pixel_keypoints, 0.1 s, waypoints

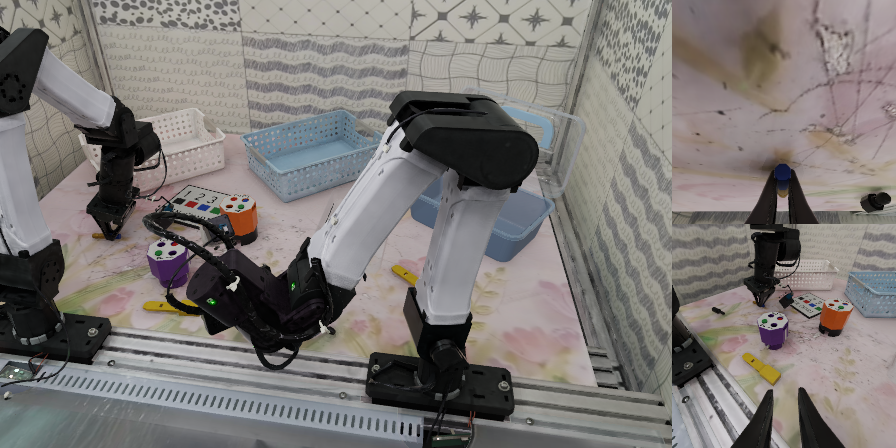R -171 82 762, -52 -21 83, 84 -32 44, 22. L -444 17 1035, -31 77 56, -4 57 -82, 10. Camera 638, 0 -81 -59

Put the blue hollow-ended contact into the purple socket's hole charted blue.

R414626499369593499398576501 L279422480273502486277493478
